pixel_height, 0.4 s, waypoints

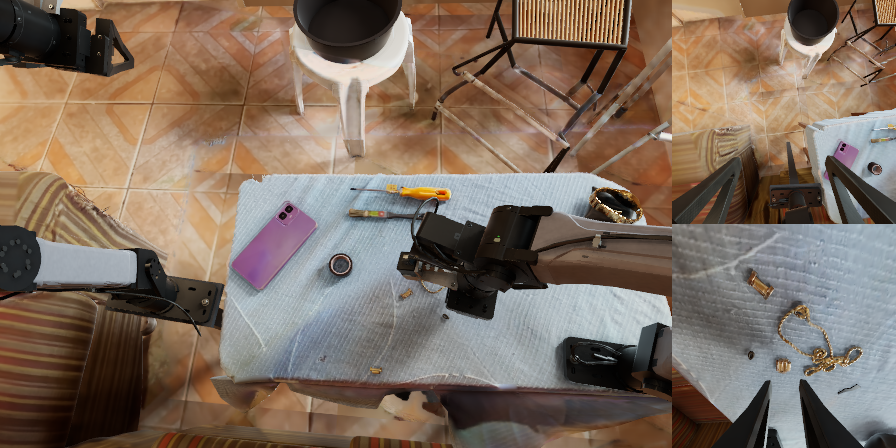R 155 675 138, 1 100 0, 30 0 95, 30. L -374 410 425, 10 88 46, 98 -1 -20, 92. Camera 715, -8 93 37, 100 9 0

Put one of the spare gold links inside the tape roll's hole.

R461298010499505499501 L096057305
